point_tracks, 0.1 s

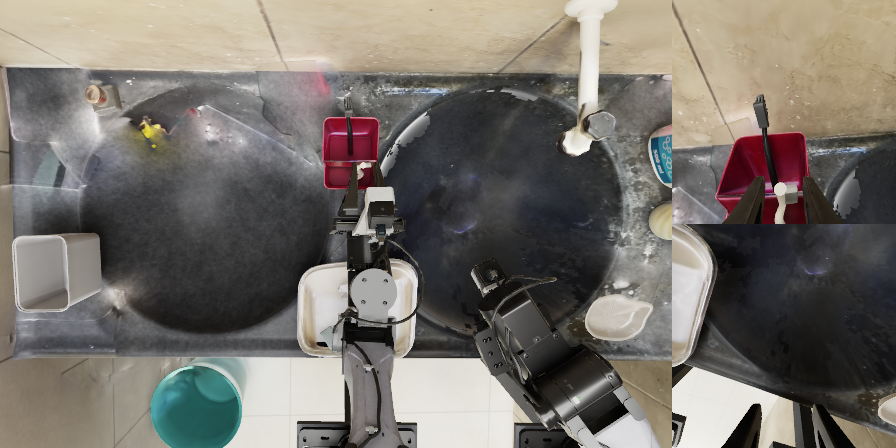R 242 146 753, 0 -10 99, 91 -41 -4, 38. L 43 -76 727, -2 -99 10, 99 0 11, 28. Camera 873, -1 6 -100
0: (528.7, 349.7, 0.633)
1: (480.2, 329.5, 0.754)
2: (515.7, 313.9, 0.752)
10: (367.3, 254.5, 0.715)
11: (381.9, 171.6, 0.730)
12: (349.0, 171.3, 0.725)

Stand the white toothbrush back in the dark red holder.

0: (528.8, 349.7, 0.633)
1: (480.0, 329.6, 0.754)
2: (515.9, 313.8, 0.751)
10: (366.7, 257.2, 0.731)
11: (386.2, 176.7, 0.751)
12: (342.8, 176.2, 0.743)
